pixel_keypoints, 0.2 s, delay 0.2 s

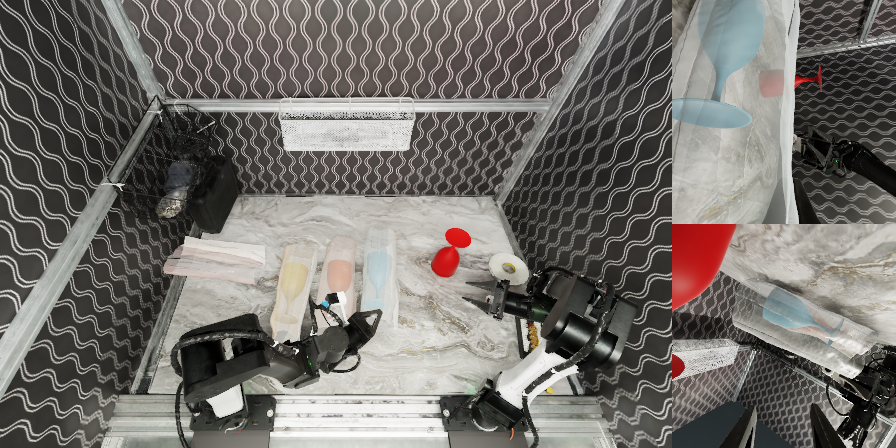R 364 184 854, -85 -18 49, -33 92 -23, 41. L 105 233 808, 73 -41 55, 24 -60 -76, 4. Camera 908, 0 -63 -78

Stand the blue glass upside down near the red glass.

R679641461630600453625638472 L501675487537626475536630468
